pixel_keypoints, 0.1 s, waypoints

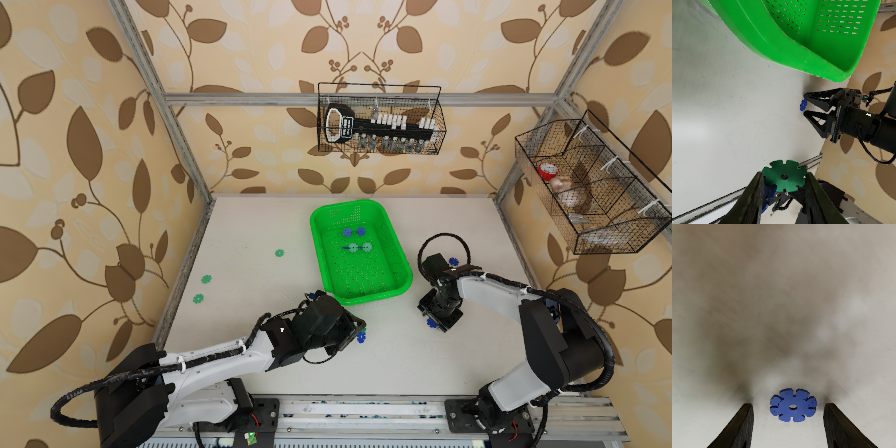R 284 281 891, -1 63 78, 65 59 -47, 50. L 56 261 768, 70 13 70, 53 -76 -39, 31. Camera 882, 0 -64 -77

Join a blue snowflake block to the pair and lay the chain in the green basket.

R608621502588635500605657505 L488662499527646503518661497
